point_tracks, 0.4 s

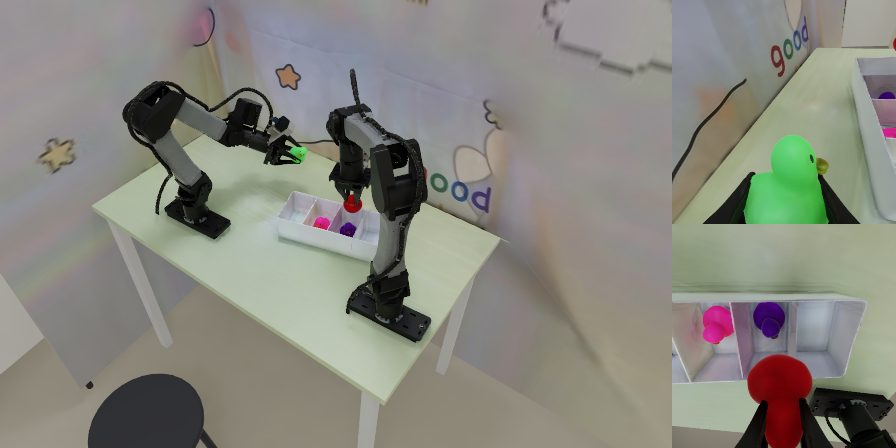R 42 -61 1330, 4 72 70, 94 21 -26, 23. L -109 -200 1506, 93 31 18, -15 80 -58, 43. Camera 1057, 0 -71 -71
0: (351.6, 162.8, 1.246)
1: (344.6, 198.6, 1.335)
2: (360.5, 201.8, 1.324)
10: (258.6, 140.7, 1.484)
11: (296.2, 162.9, 1.487)
12: (300.5, 147.2, 1.524)

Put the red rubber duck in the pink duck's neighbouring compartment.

0: (327.5, 159.6, 1.270)
1: (322.3, 195.2, 1.358)
2: (336.2, 198.6, 1.347)
10: (258.6, 140.8, 1.484)
11: (296.3, 162.5, 1.489)
12: (300.3, 147.6, 1.523)
